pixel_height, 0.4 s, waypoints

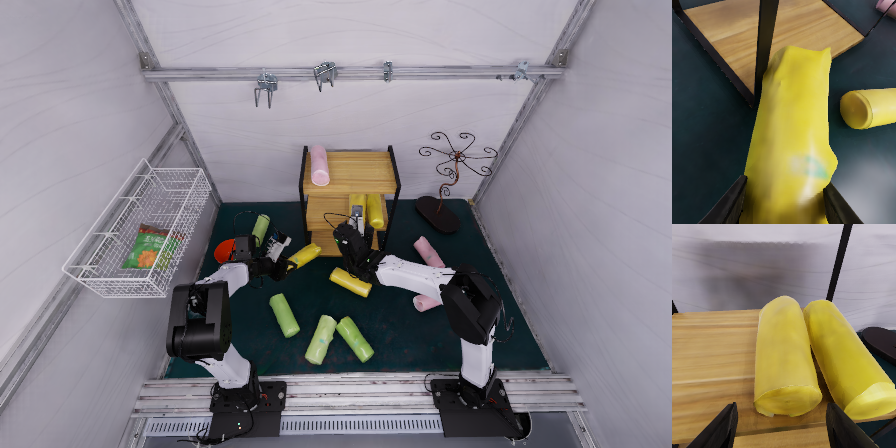R 61 676 584, 10 26 96, 99 1 -10, 62. L -164 797 510, 62 61 49, 72 -21 -66, 44. Camera 892, -1 76 65, 100 1 0

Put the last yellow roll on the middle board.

R357246195493461496515 L298257184511473507456
